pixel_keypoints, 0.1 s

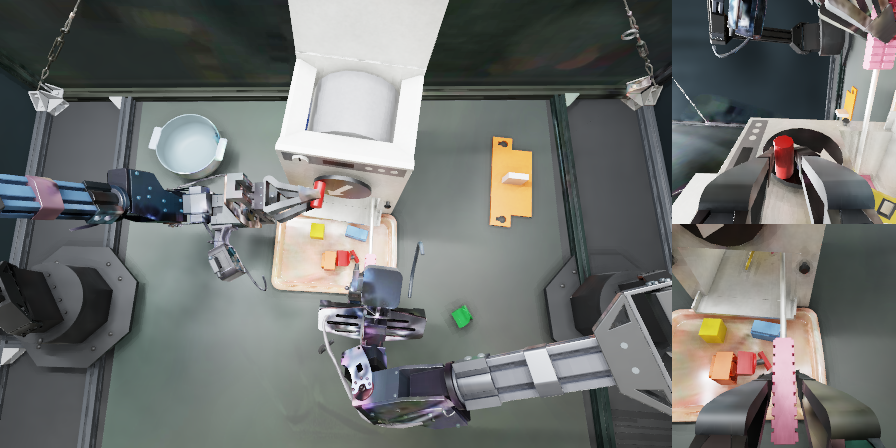R 55 86 623, 6 -54 84, 100 7 -3, 18. L -32 -39 554, 99 -4 -11, 11 22 97, 16. Camera 703, -1 -22 -98

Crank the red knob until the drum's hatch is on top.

R532661506526575504538576505 L399467507479465499477460527
